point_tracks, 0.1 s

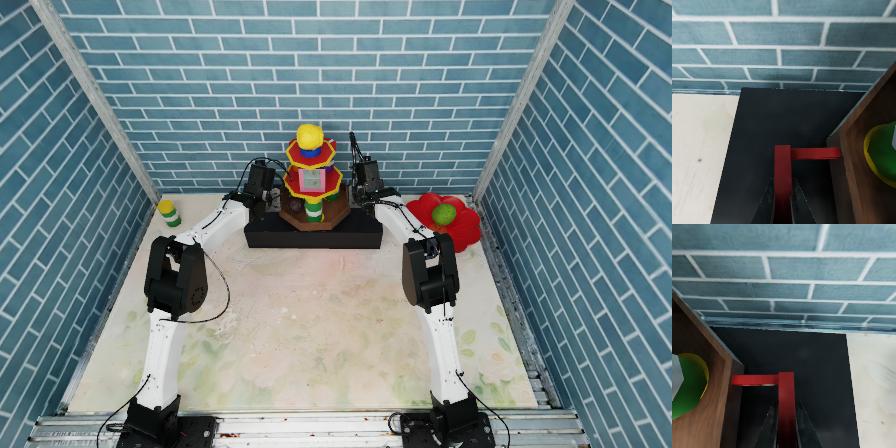R 82 -95 1062, -7 -16 98, 100 -4 7, 10. L -217 -79 1041, -8 -16 98, 100 -5 7, 10. Camera 890, 1 -64 -77
0: (368.4, 197.2, 0.944)
1: (357.2, 194.1, 1.061)
2: (366.6, 193.7, 1.063)
10: (260.3, 202.2, 0.923)
11: (270.8, 198.2, 1.042)
12: (261.0, 198.6, 1.040)

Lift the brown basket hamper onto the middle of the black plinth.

0: (368.4, 197.9, 0.945)
1: (358.7, 194.7, 1.062)
2: (365.0, 194.5, 1.064)
10: (260.8, 203.9, 0.926)
11: (270.0, 199.7, 1.045)
12: (263.5, 200.1, 1.043)
